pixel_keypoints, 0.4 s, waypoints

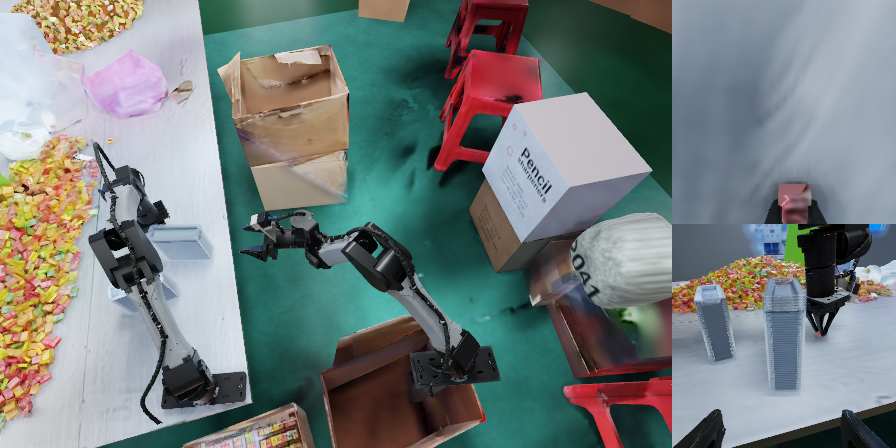R -252 43 1023, -100 2 4, 0 -84 54, 70. L -547 12 1143, -5 41 91, 84 -47 26, 15. Camera 990, -2 -52 -86

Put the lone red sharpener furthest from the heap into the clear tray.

R453522500408546498412501502 L286459341310486358302495357
